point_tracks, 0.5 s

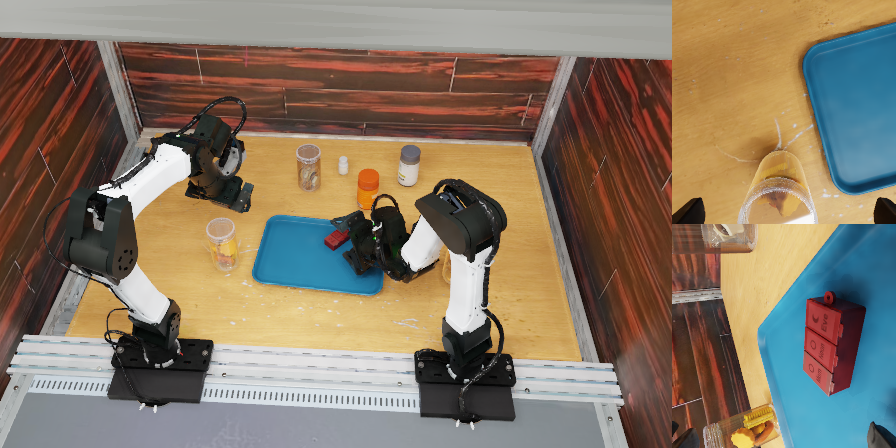R 13 33 1370, -65 -17 74, 30 84 46, 92. L -238 -51 1293, 16 34 93, 92 28 -27, 91. Camera 1093, 1 -68 -73
0: (377.3, 248.5, 1.280)
1: (334.2, 218.1, 1.344)
2: (348.4, 257.4, 1.395)
10: (208.5, 178.4, 1.182)
11: (250.5, 207.6, 1.278)
12: (206.6, 194.0, 1.308)

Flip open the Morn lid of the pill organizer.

0: (370.7, 245.3, 1.296)
1: (329.8, 214.1, 1.361)
2: (343.4, 253.5, 1.412)
10: (208.6, 178.2, 1.182)
11: (250.8, 207.6, 1.278)
12: (206.6, 193.8, 1.308)
